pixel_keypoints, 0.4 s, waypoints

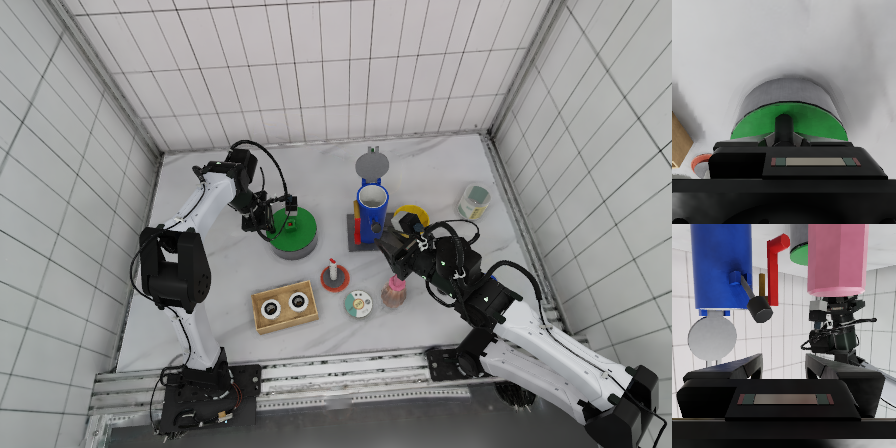R 108 28 779, -66 -46 59, -72 61 -33, 41. L -179 3 966, 31 44 84, -8 -87 49, 18. Camera 933, -2 -50 -86

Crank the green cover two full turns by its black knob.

R594563500558506500540532500 L425488478445512479444528483
